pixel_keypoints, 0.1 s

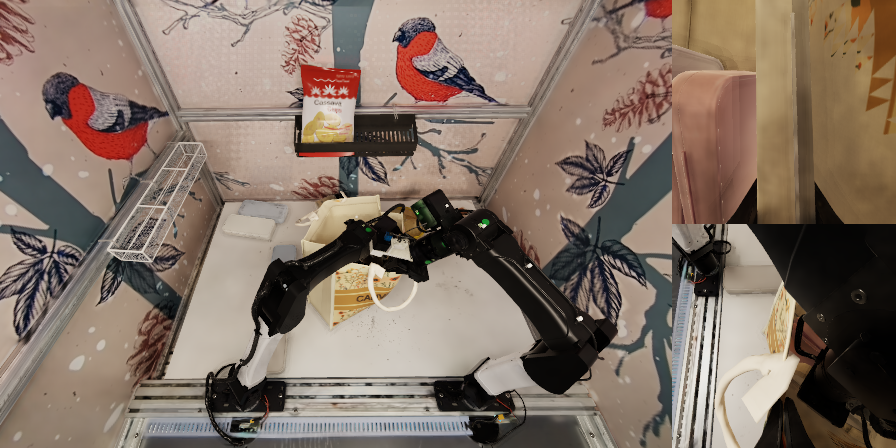R 123 111 669, -63 47 62, 3 -78 62, 4. L 128 167 861, 26 59 76, 77 35 -54, 27. Camera 887, -1 -64 -77

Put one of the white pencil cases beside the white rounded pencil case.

R592538500551573503550564497 L533549492544582495535574490
